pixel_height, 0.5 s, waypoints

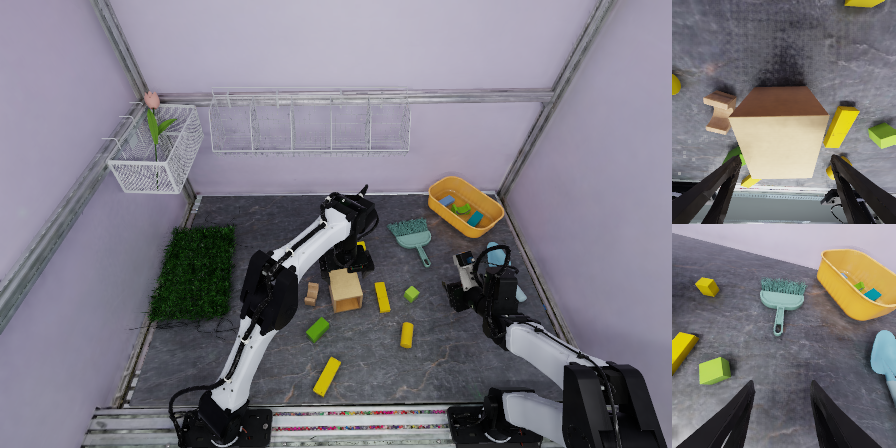R 324 796 459, -20 58 79, 95 -7 30, 56. L 27 782 464, 3 100 -9, 98 -1 18, 90. Camera 878, 0 77 64, 100 0 0

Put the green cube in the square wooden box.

R430297077478455497499 L328275146536524499498
